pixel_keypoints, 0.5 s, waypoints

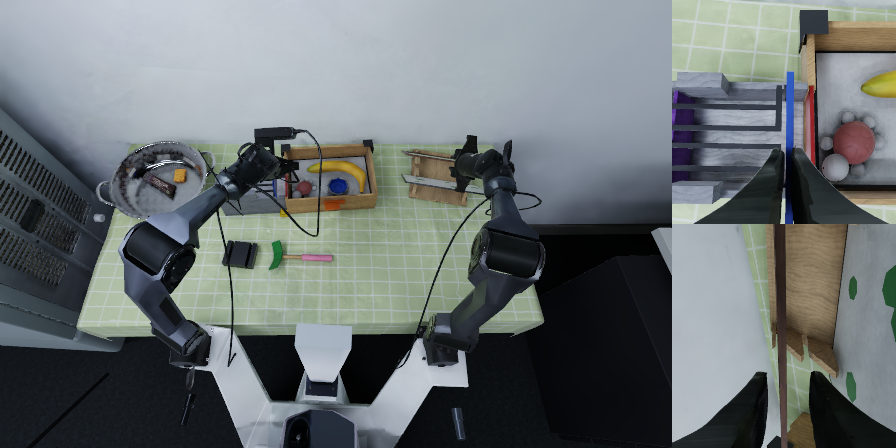R 326 -165 960, -6 -21 97, -15 97 20, 21. L -166 -145 922, -6 -9 99, 100 -6 5, 3. Camera 938, 2 -46 -89

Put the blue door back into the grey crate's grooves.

R638414500620401501617419499 L432411519441413516435414516
